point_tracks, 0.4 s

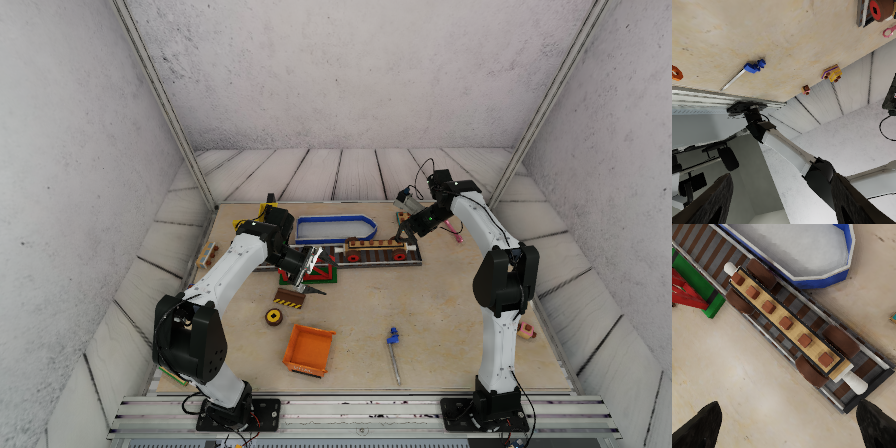R 220 30 926, -49 45 75, 68 -35 65, 91. L -18 139 751, 83 46 32, 40 -89 23, 72. Camera 880, -1 -66 -75
0: (434.0, 215.5, 0.836)
1: (396.2, 240.3, 0.890)
2: (414.8, 227.2, 0.962)
10: (287.2, 258.9, 0.713)
11: (336.0, 262.1, 0.762)
12: (321.4, 295.6, 0.741)

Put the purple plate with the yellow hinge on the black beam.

0: (455.7, 218.2, 0.807)
1: (416.4, 235.8, 0.895)
2: (449.1, 239.6, 0.919)
10: (287.2, 258.9, 0.713)
11: (336.1, 261.9, 0.762)
12: (321.3, 295.6, 0.741)
